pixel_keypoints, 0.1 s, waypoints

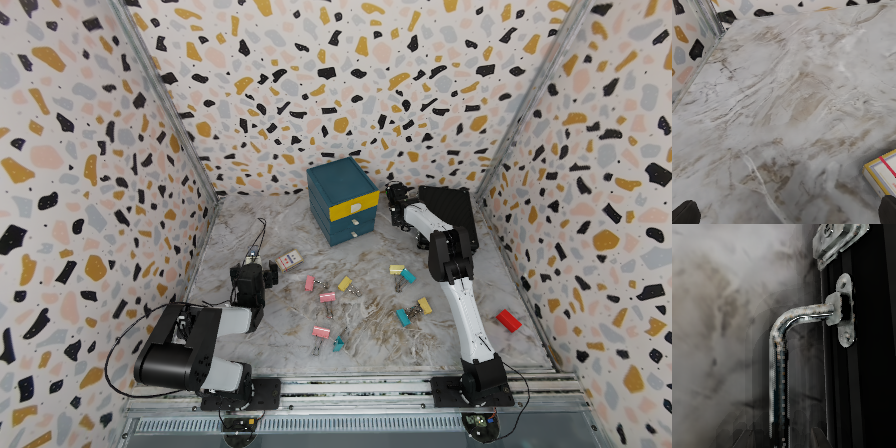R 295 -19 1122, 41 11 90, 91 -11 -40, 26. L -264 133 907, -24 -43 87, 97 -5 25, 89. Camera 877, -1 -64 -77

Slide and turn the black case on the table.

R567487498567493498578491498 L419595500
